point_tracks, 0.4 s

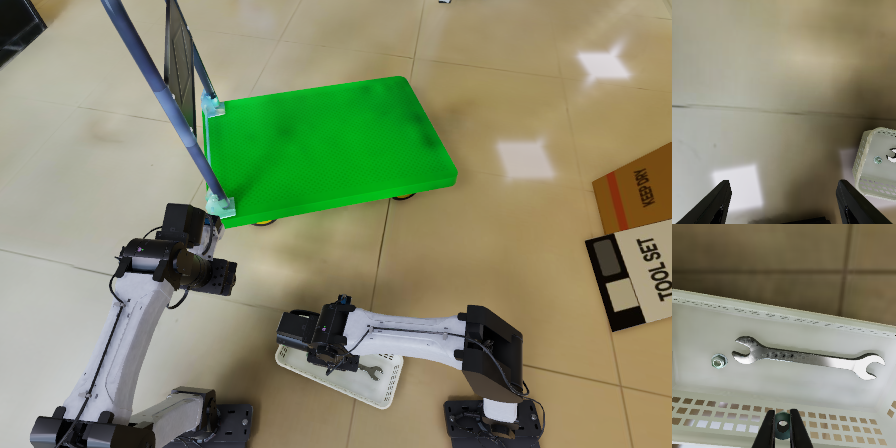R 1 293 830, 3 46 89, 98 17 -12, 12. L -253 114 786, 5 26 96, 99 13 -9, 74. Camera 931, 1 -56 -83
0: (334.5, 347.3, 0.723)
1: (329.3, 354.9, 0.832)
2: (343.3, 357.9, 0.828)
10: (190.8, 270.6, 0.670)
11: (236.7, 281.7, 0.782)
12: (193.7, 275.3, 0.790)

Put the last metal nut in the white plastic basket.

0: (337.4, 350.3, 0.769)
1: (333.6, 359.4, 0.875)
2: (341.9, 361.6, 0.872)
10: (190.8, 270.6, 0.670)
11: (236.7, 281.8, 0.782)
12: (193.7, 275.5, 0.790)
